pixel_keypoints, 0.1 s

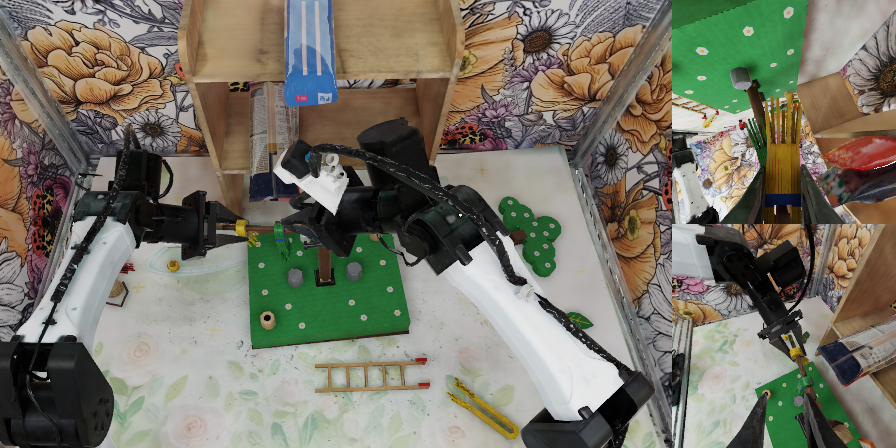R -56 -14 682, -83 3 56, 32 -80 50, 30. L -161 11 845, 77 10 63, -5 -98 21, 26. Camera 926, 1 -53 -85

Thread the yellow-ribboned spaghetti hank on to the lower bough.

R535479500453505502464465498 L341500486410489488412525490
